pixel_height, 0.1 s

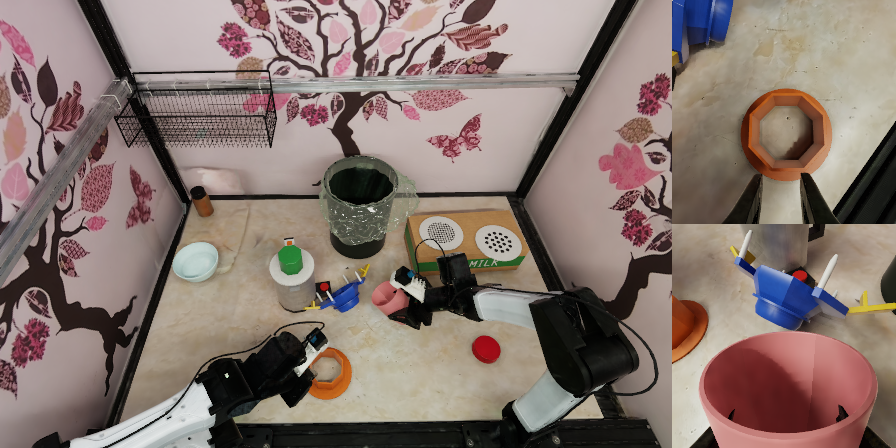R 144 832 435, -79 59 20, 30 7 95, 67. L -70 810 265, 45 80 40, 66 0 -76, 28. Camera 905, -1 76 65, 100 1 0

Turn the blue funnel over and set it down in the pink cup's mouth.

R394300091514492533494 L308370094500500500499
